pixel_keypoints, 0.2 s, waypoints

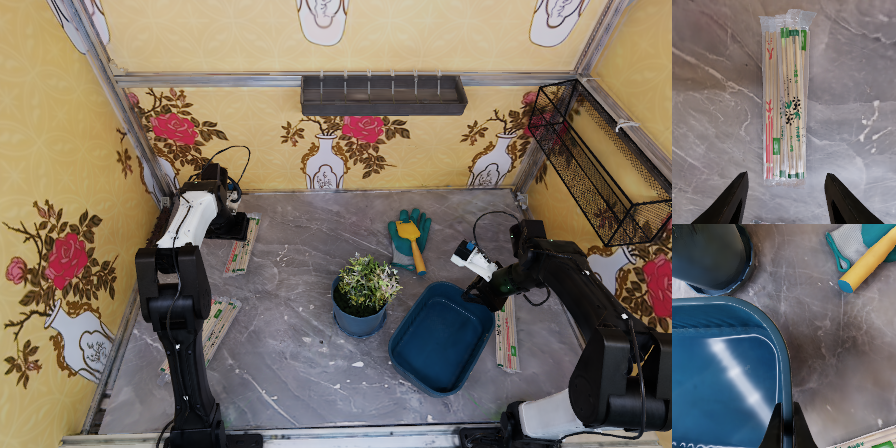R 302 164 854, -48 42 77, 61 -47 64, 6. L -276 32 997, 1 40 92, 100 7 -5, 59. Camera 882, 0 -65 -76

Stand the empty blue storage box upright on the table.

R676581492630609495634601490 L384490501411519501385516501
